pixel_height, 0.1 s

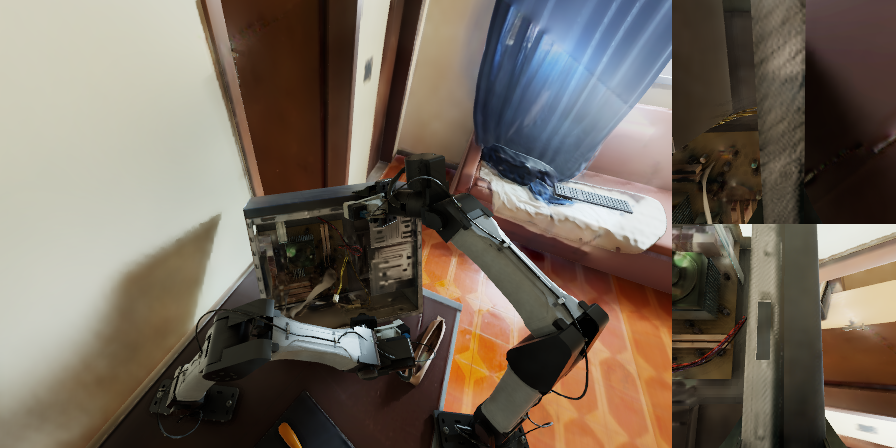R 65 423 486, -72 42 55, -13 -86 49, 38. L 95 717 320, 5 56 83, 12 82 -56, 11. Camera 804, 2 72 69, 100 -3 0

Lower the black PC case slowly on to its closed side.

R352201395498501501462 L355321099504503501489
